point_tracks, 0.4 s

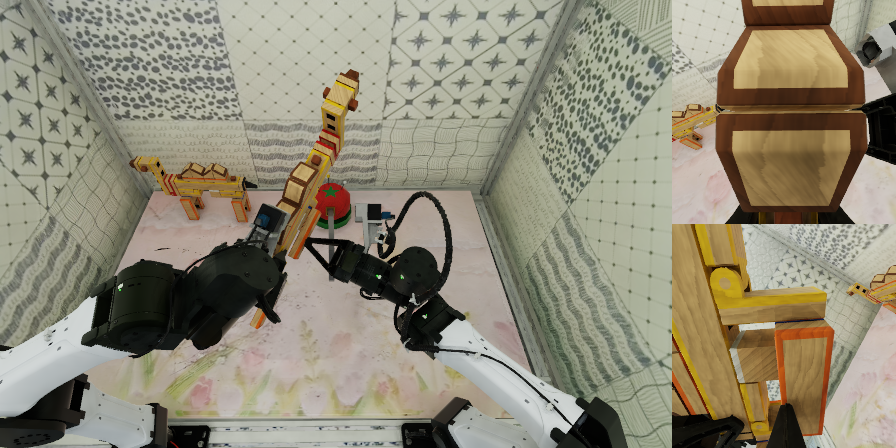R -43 35 608, -89 -43 13, 7 15 99, 0. L -102 44 559, 27 -36 89, 89 44 -9, 31. Camera 869, 0 -63 -77
0: (373.9, 274.8, 0.593)
1: (310.9, 243.7, 0.598)
2: (312.5, 244.8, 0.618)
10: (233.2, 291.5, 0.452)
11: (286.8, 258.7, 0.557)
12: (258.9, 244.5, 0.562)

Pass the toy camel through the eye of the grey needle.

0: (372.1, 272.3, 0.585)
1: (309.0, 239.0, 0.587)
2: (310.4, 239.9, 0.607)
10: (235.6, 291.7, 0.455)
11: (280.2, 255.7, 0.562)
12: (269.5, 250.0, 0.563)
